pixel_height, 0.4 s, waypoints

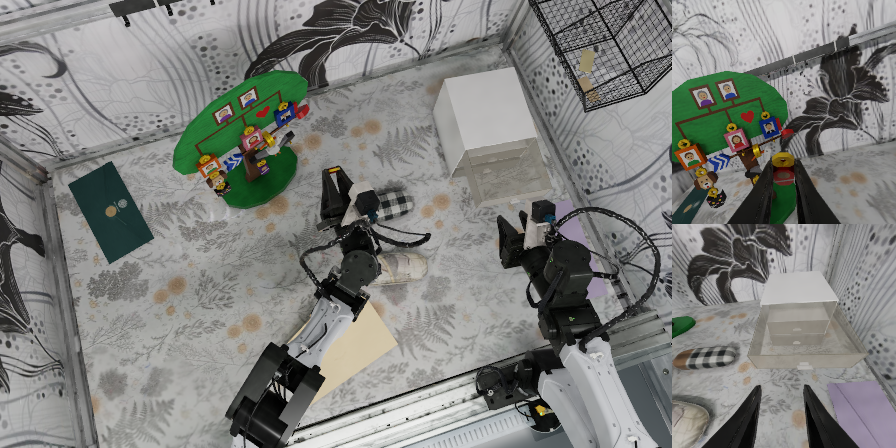R 341 963 293, -21 43 88, 98 7 20, 44. L -6 864 345, -31 -19 93, 89 29 35, 19. Camera 1112, 0 96 28, 100 0 0

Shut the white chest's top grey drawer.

R512215123509506495499 L324169199487477475481
